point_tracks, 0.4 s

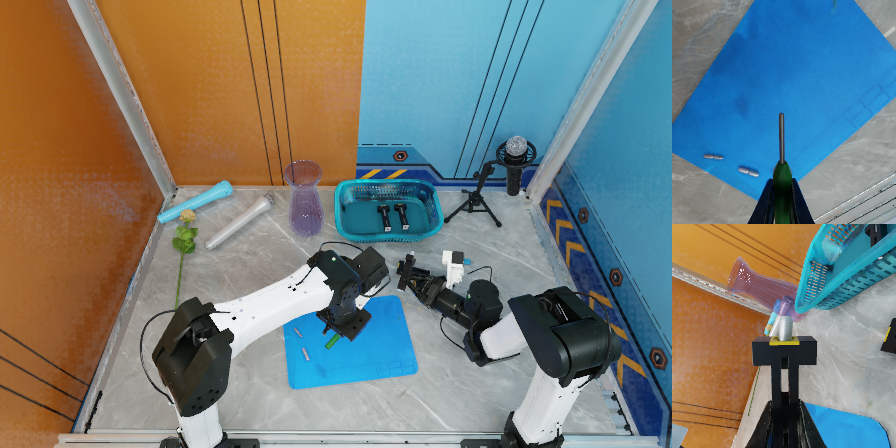R 171 129 924, -74 -44 50, 37 36 86, 16. L 18 221 835, 8 56 83, 75 51 -42, 11. Camera 900, 1 -64 -77
0: (453.4, 305.9, 0.864)
1: (406.5, 276.5, 0.909)
2: (409.6, 280.1, 0.939)
10: (340.8, 305.3, 0.736)
11: (350.2, 331.4, 0.829)
12: (339.1, 322.4, 0.842)

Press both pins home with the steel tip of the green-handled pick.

0: (452.4, 306.3, 0.861)
1: (404.1, 281.6, 0.913)
2: (408.7, 276.8, 0.925)
10: (342.1, 305.0, 0.736)
11: (349.0, 329.8, 0.831)
12: (341.9, 324.0, 0.839)
